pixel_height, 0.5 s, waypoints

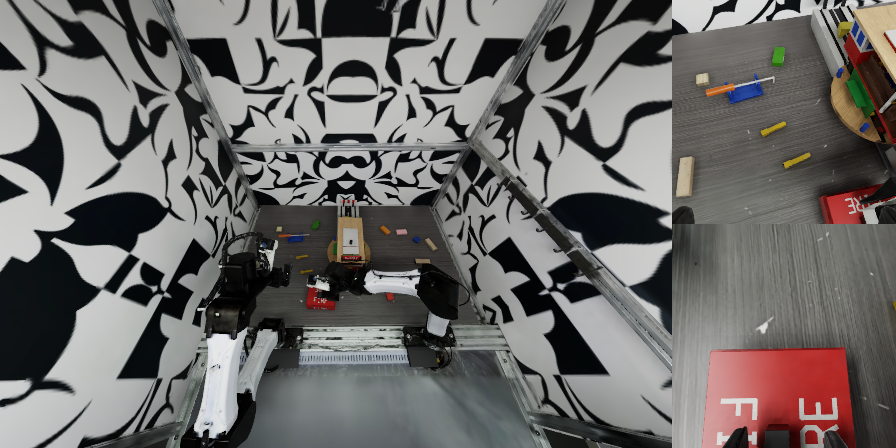R -63 820 279, -66 75 4, 5 -1 100, 36. L -195 592 301, 20 58 79, 97 0 -24, 91. Camera 904, 1 78 62, 100 -1 0

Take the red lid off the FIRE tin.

R322294074499500497499 L278262312500500500500
